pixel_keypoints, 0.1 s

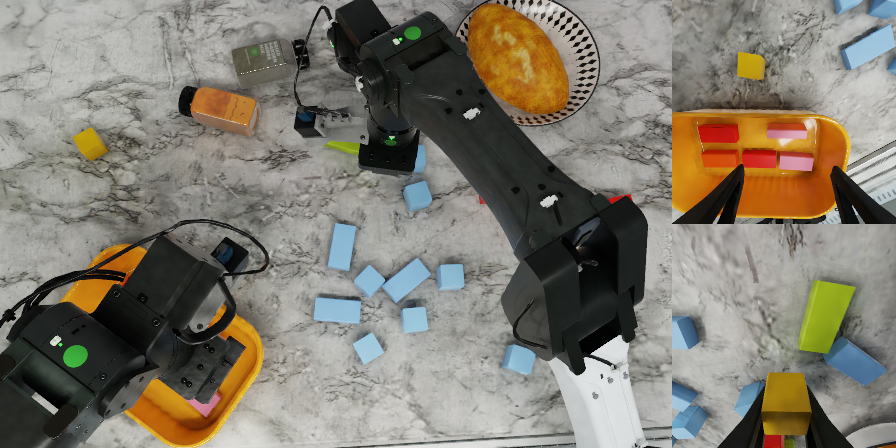R 65 -90 747, 0 25 97, 14 -96 25, 28. L -153 123 627, 10 12 99, 83 54 -15, 76. Camera 749, 0 -25 -97

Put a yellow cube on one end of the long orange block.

R592318403575391426575367416 L324653482407680484334603486
